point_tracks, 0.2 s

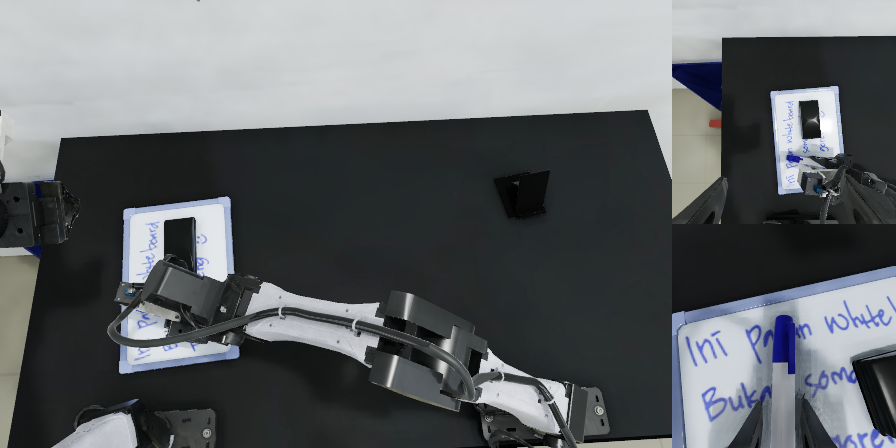R -270 148 771, -62 19 76, 13 -93 34, 24. L -351 -18 532, -2 -13 99, 100 -5 2, 82. Camera 807, 0 -34 -94
0: (204.7, 307.7, 0.680)
1: (172.9, 324.9, 0.763)
2: (179.3, 298.6, 0.778)
10: (-48.7, 221.7, 0.413)
11: (78.9, 206.6, 0.533)
12: (-9.2, 210.6, 0.531)

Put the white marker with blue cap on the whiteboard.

0: (207.8, 307.1, 0.670)
1: (173.9, 329.3, 0.751)
2: (182.6, 293.4, 0.771)
10: (-48.5, 221.6, 0.413)
11: (79.3, 206.4, 0.533)
12: (-9.2, 210.4, 0.531)
